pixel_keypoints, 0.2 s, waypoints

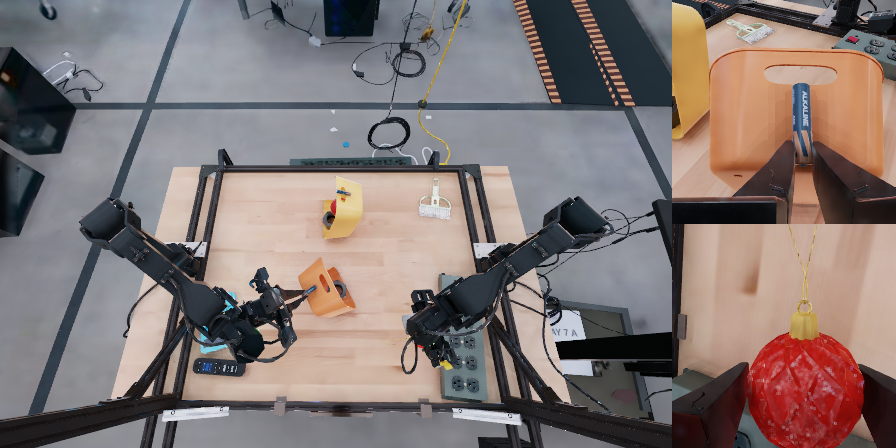R 221 289 781, -13 64 76, -13 -77 62, 57. L -82 173 733, 79 -20 57, 47 80 -37, 9. Camera 924, -1 -41 -91

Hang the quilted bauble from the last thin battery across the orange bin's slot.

R607615513585659519580640486 L419635500468612502465601498
